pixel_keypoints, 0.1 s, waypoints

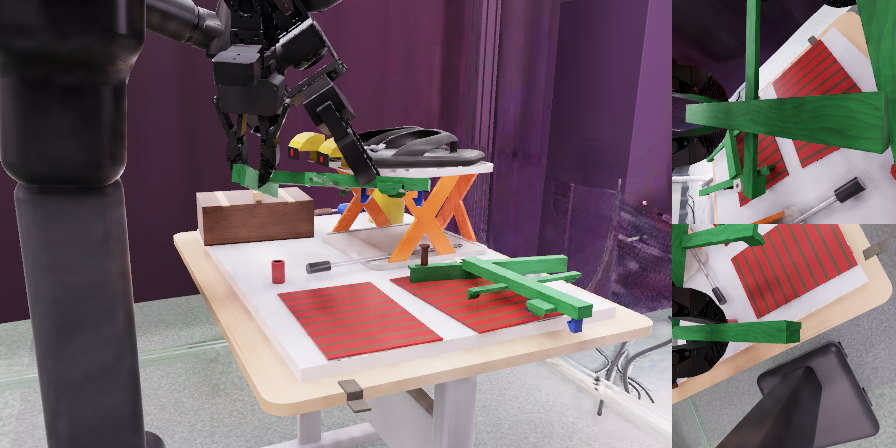R -117 -67 842, -4 91 42, -100 -7 5, 17. L 49 -72 887, 49 86 -15, 25 3 97, 26. Camera 336, 0 -97 -24

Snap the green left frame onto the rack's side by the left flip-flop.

R417304500440432500397427501 L494329500534429486531427514
